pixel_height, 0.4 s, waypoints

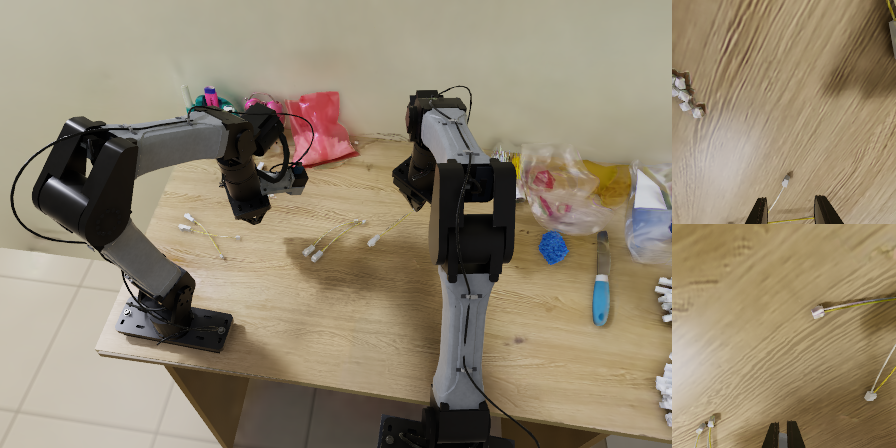R 161 799 631, 1 100 6, 69 3 -72, 6. L -157 798 607, 4 99 10, 34 8 -94, 28. Camera 874, 0 81 59, 100 0 0

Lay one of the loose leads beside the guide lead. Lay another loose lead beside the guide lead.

R381207084503499504494 L202200080509565513500
